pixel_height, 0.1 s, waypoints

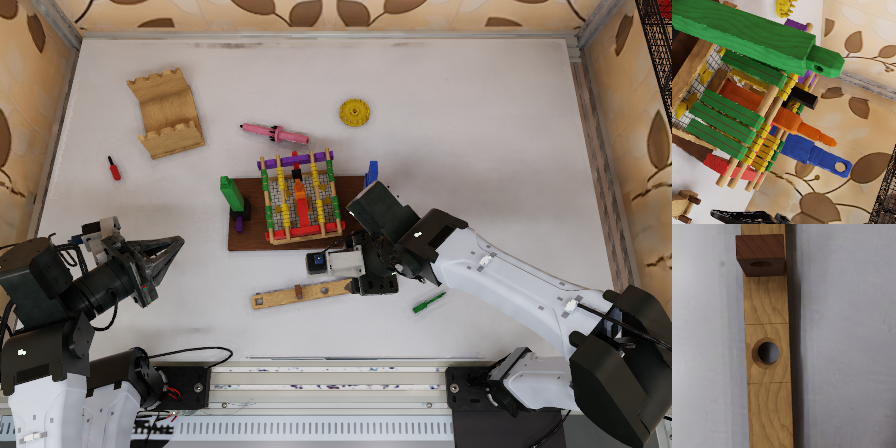R 22 769 175, -46 89 -4, -13 -2 99, 41. L -243 662 200, 65 37 66, 7 -90 43, 0. Camera 856, 0 94 33, 100 0 0

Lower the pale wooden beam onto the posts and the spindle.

R347277095498496504501 L175243194501500501500
